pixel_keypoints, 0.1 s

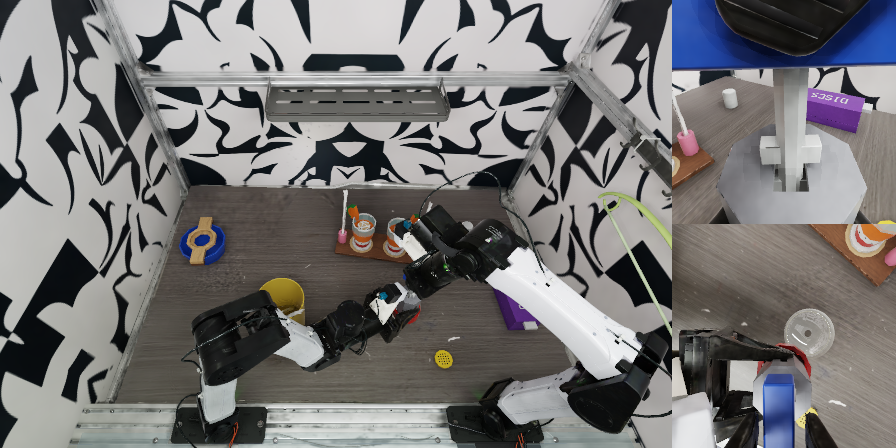R 169 122 739, -20 36 91, 86 -39 34, 27. L 167 186 815, 86 -31 40, 49 67 -55, 48. Camera 883, 1 -64 -77

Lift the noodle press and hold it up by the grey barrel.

R606565498569595498590578500 L528651501574625516567611487
